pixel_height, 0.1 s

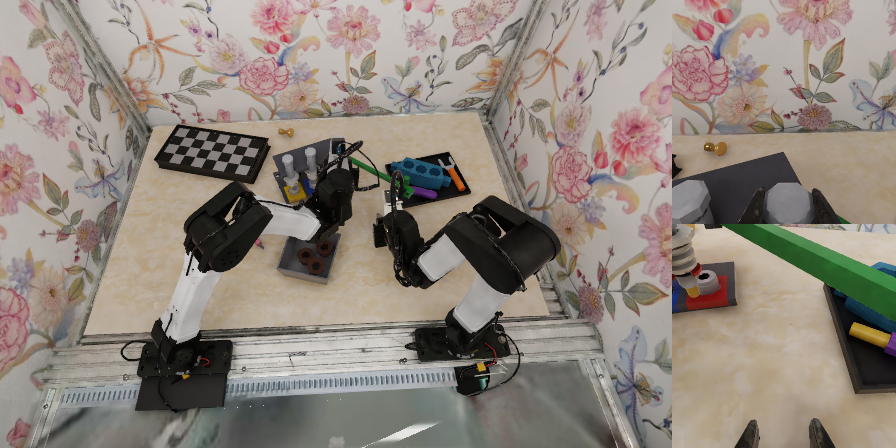R 108 779 511, -16 44 88, 98 0 18, 30. L -16 673 633, -4 2 100, 100 3 4, 27. Camera 834, -2 85 53, 100 3 0

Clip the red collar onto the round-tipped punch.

R385216055500500500499 L338151166502500498473
